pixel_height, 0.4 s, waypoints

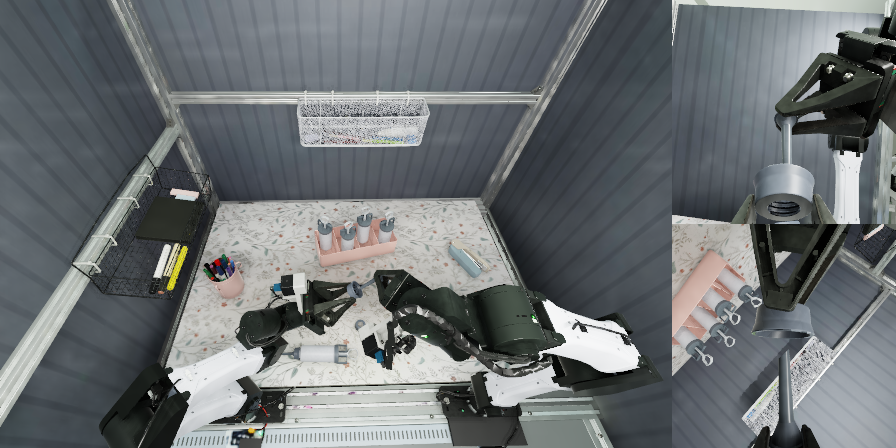R 87 483 273, -45 46 76, -67 -74 4, 19. L 22 540 270, 86 -49 12, 8 -9 -99, 31. Camera 900, 0 77 64, 100 0 0

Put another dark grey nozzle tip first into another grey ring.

R371284401500500500486 L347294360500500500489
